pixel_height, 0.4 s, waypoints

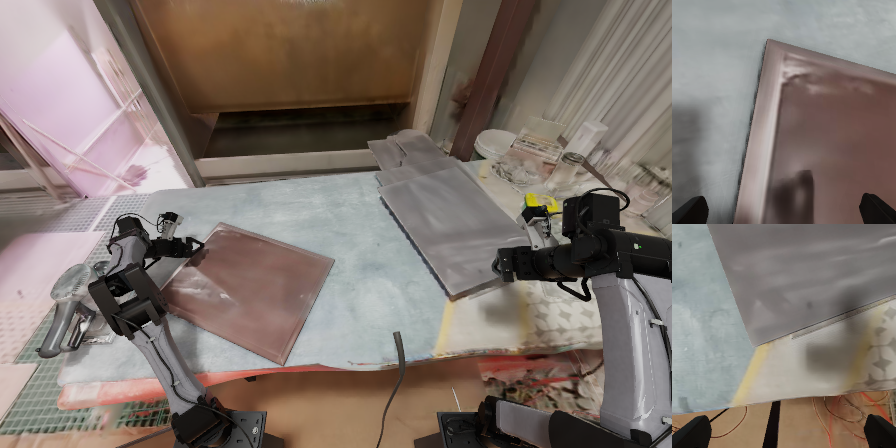R 389 522 324, 1 88 48, 100 -1 -1, 92. L -532 762 578, 37 69 63, 93 -26 -26, 91. Camera 825, -2 75 66, 100 2 0

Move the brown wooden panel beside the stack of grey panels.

R518266303 L198253019500499501501
